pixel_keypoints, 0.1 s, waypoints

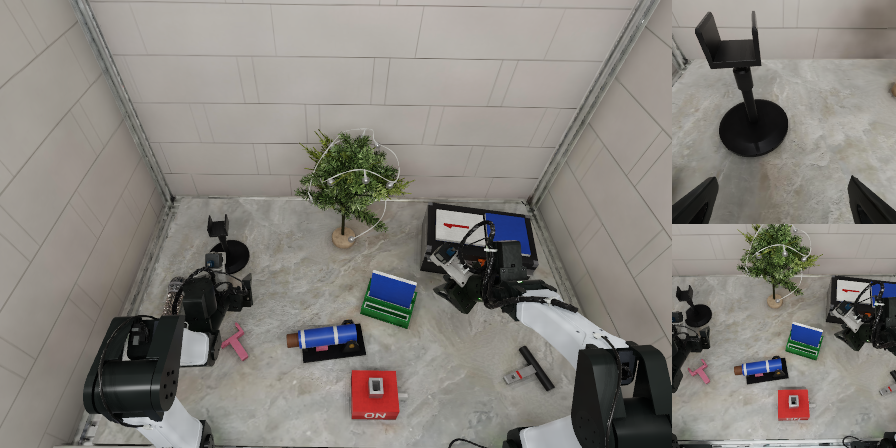R 251 143 926, -48 6 88, -67 62 -41, 40. L -261 132 971, 5 -47 88, 100 3 -4, 96. Camera 922, 1 -65 -76

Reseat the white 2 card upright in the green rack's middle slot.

R639584492594582475589610466
